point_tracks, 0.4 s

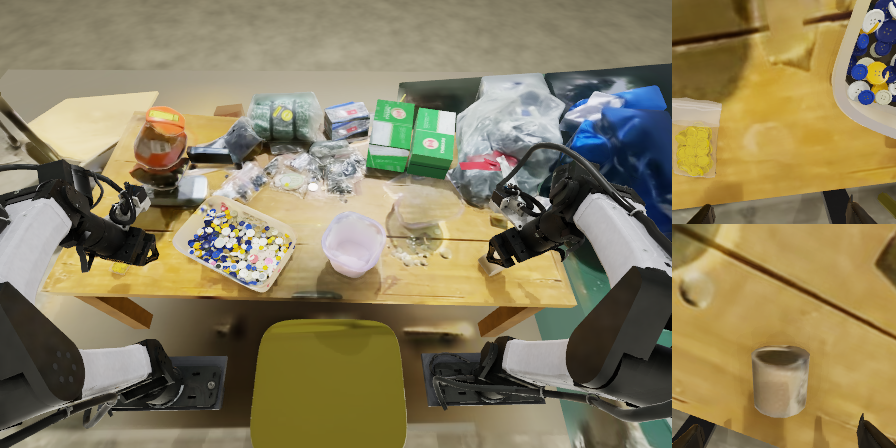R 363 57 707, -9 35 93, 92 -34 22, 80. L -407 58 684, 1 32 95, 98 17 -7, 67. Camera 714, 2 -53 -85
0: (545.7, 232.1, 0.595)
1: (488.0, 259.2, 0.696)
2: (525.9, 242.4, 0.718)
10: (97.1, 235.4, 0.570)
11: (157.5, 256.2, 0.681)
12: (117.6, 248.8, 0.687)

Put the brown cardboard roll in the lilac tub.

0: (523.3, 250.2, 0.656)
1: (474.1, 274.1, 0.755)
2: (507.5, 259.4, 0.777)
10: (48.0, 226.7, 0.572)
11: (117.3, 252.4, 0.678)
12: (77.4, 242.2, 0.689)
